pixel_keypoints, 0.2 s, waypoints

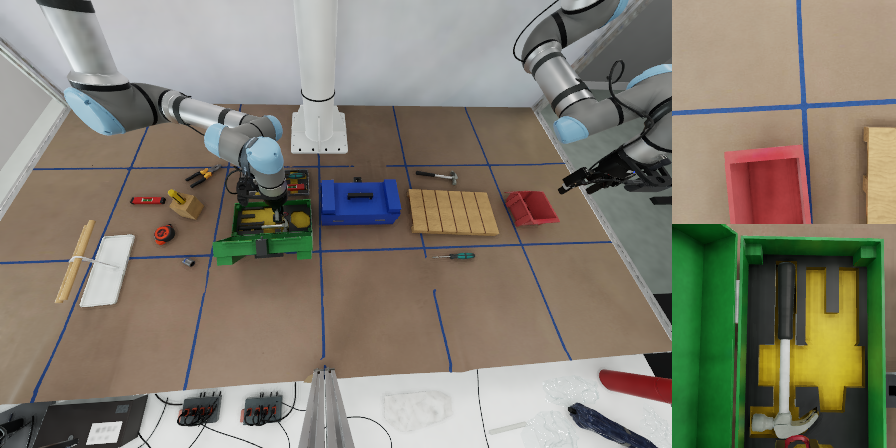R -196 -36 782, -11 40 91, -10 -91 39, 19. L 759 -101 714, -1 45 89, -100 -1 -1, 88. Camera 807, 5 -42 -91

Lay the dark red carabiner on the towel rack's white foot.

R405467468413496478411489465 L778415500718453500753453500
